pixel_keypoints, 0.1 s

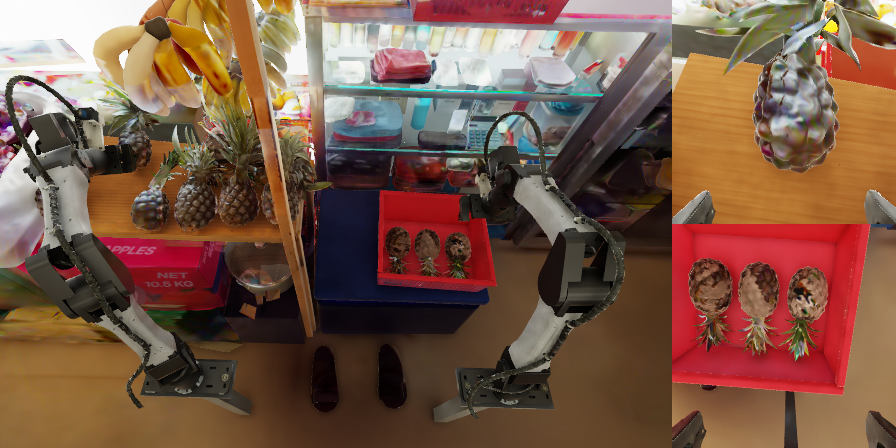R 384 -17 979, -1 32 95, 100 2 1, 93. L -541 -164 893, -8 -27 96, 99 -9 5, 88. Camera 1555, 0 -55 -84

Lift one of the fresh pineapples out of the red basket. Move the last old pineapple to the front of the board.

R649466547612491542652492539 L258405518306394514265397516
